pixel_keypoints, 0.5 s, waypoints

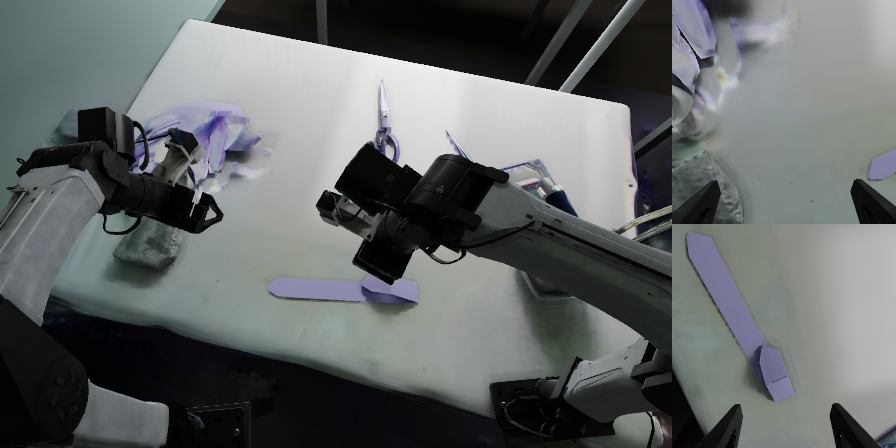R 68 40 585, -15 27 95, 47 -83 30, 65. L -252 -28 656, 30 13 94, 90 30 -33, 94. Camera 701, 0 -39 -92

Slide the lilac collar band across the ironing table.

R495530576482596555491529559 L285429529356478542297467507
